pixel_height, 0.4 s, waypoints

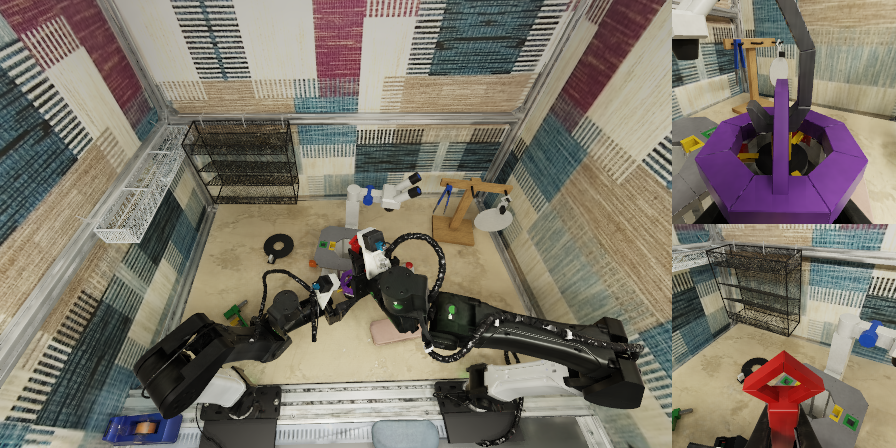R 38 522 344, -46 20 87, 89 2 46, 14. L 32 696 341, 89 1 46, 46 0 -89, 56. Camera 884, -1 77 63, 100 1 0

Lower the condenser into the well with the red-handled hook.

R356250372501499500486 L350290188500500499494
